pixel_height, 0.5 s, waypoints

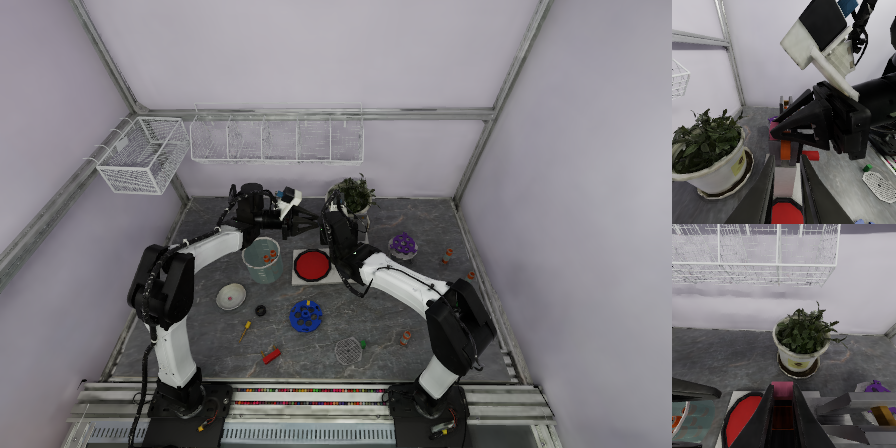R 5 642 560, -5 35 94, 100 1 5, 20. L -61 635 546, 99 11 5, 5 -1 -100, 24. Camera 886, 0 77 64, 100 0 0

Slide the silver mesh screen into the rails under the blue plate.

R337219243499500499512 L314221252501500500499
